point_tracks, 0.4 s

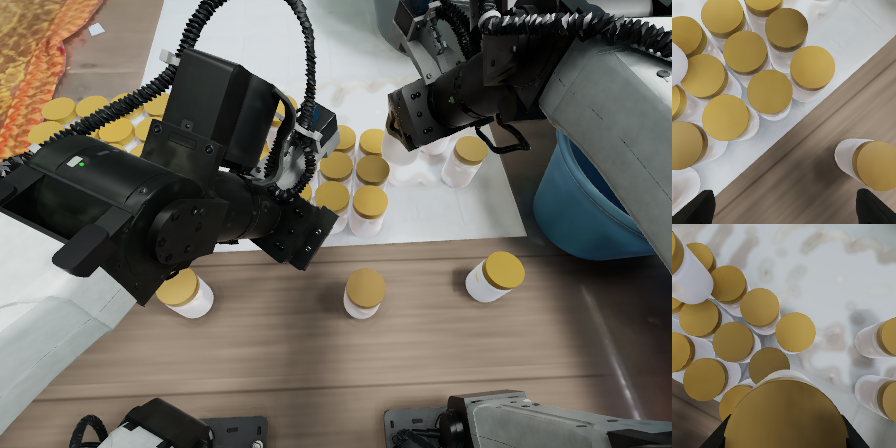R 99 -139 449, -28 -8 96, 88 -42 22, 55. L -46 -16 415, 32 -1 95, 79 56 -26, 83. Camera 550, 2 -46 -89
0: (470.2, 92.4, 0.334)
1: (386.8, 129.1, 0.441)
2: (433.7, 109.1, 0.457)
10: (240.3, 207.4, 0.301)
11: (331.1, 234.4, 0.402)
12: (267.0, 188.2, 0.428)

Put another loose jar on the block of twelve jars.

0: (387.5, 56.0, 0.358)
1: (319.1, 107.1, 0.453)
2: (348.7, 82.1, 0.475)
10: (272.6, 314.6, 0.295)
11: (361.5, 327.7, 0.387)
12: (304.1, 263.6, 0.421)
